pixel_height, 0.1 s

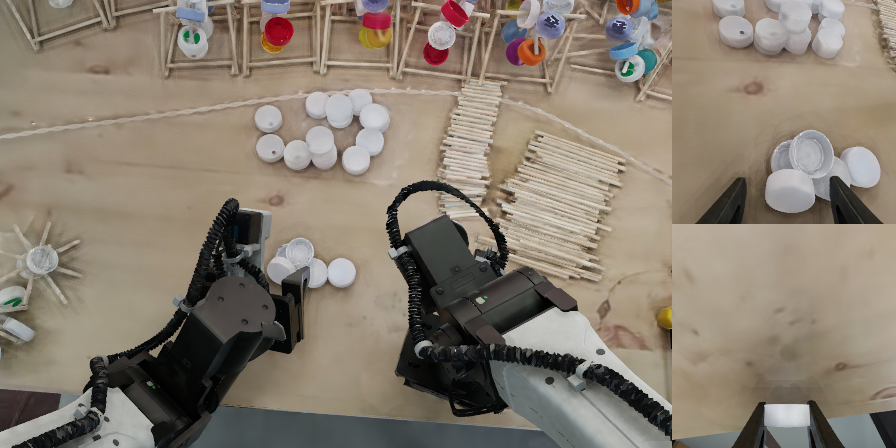R 108 676 55, -5 100 -7, 94 2 -35, 28. L -64 679 165, 32 64 69, 95 -23 -22, 58. Camera 699, 0 95 31, 100 0 0

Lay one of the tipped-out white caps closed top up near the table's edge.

R438373020500500500514 L281270020499503503466
